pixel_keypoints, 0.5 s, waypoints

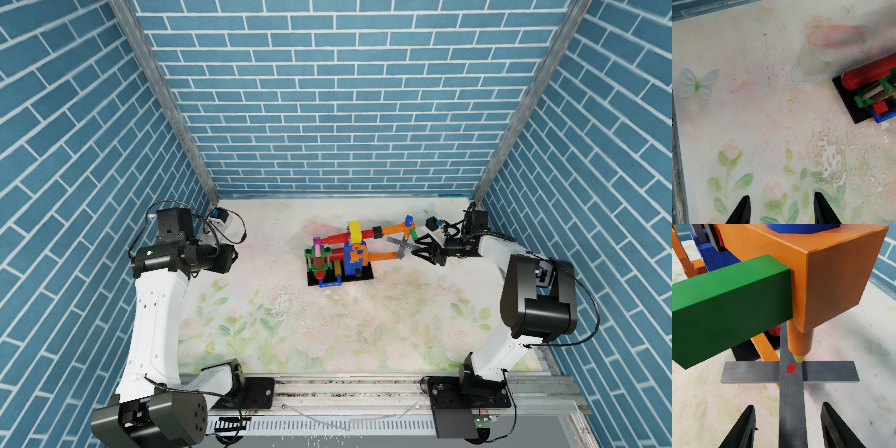R 257 74 874, -80 5 59, 40 -69 60, 42. L -284 79 721, 15 5 99, 97 18 -16, 39. Camera 861, -1 -64 -77

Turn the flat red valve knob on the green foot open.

R636531461591543461595518468 L363549500404548499382541501
